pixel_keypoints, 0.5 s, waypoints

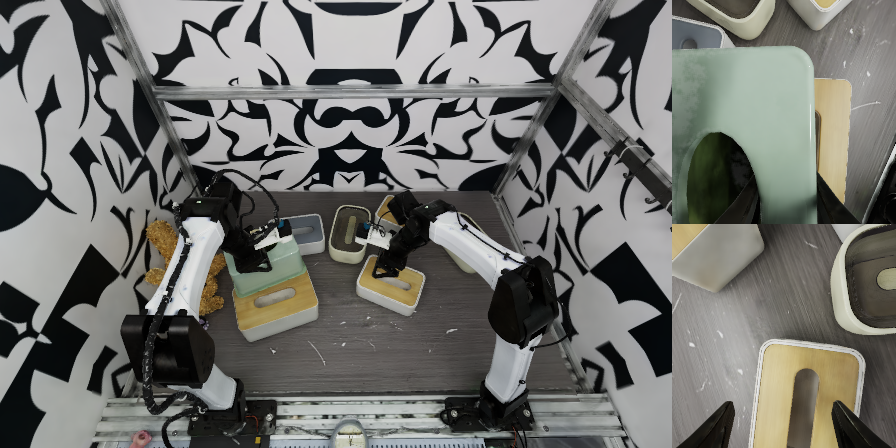R 118 111 871, -45 56 70, 31 -64 71, 74. L -176 95 791, 36 48 80, 38 71 -59, 36. Camera 886, 1 -63 -78

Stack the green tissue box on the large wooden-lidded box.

R618498562586543581606519560 L406578466438615474434593463
